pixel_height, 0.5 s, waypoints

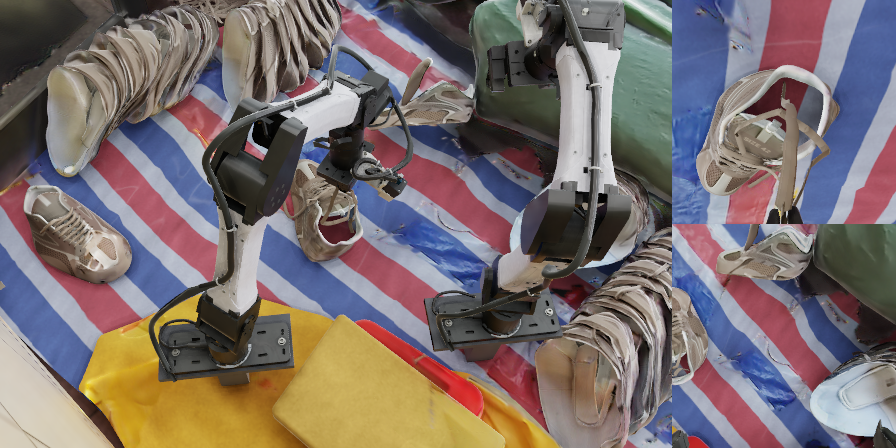R 292 772 735, -8 88 48, 99 2 12, 92. L 23 1025 706, -1 100 0, -49 -1 -87, 3. Camera 1232, 1 85 52, 100 -1 0

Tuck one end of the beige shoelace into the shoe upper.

R521078460 L348198159500500500497
